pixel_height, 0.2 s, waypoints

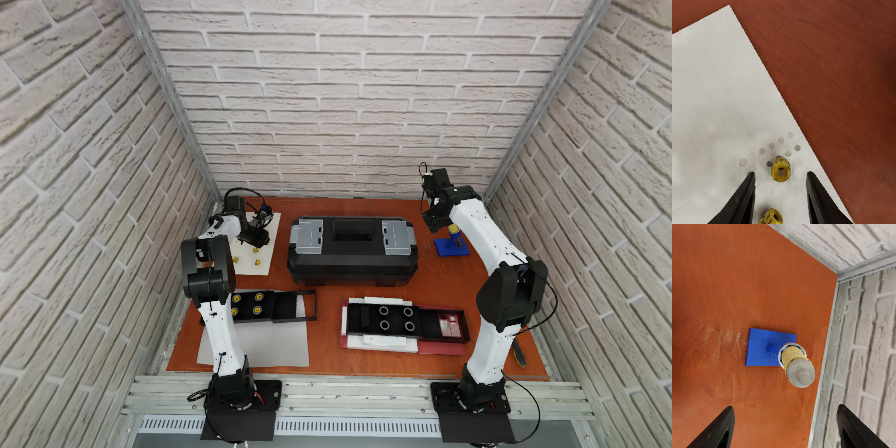R 355 682 578, 41 79 45, 83 -53 19, 67. L -268 851 621, 25 88 41, 86 -1 -51, 35. Camera 895, 1 78 63, 100 -1 0

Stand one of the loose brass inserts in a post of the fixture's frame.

R446215222505500500499 L263238046500500500499
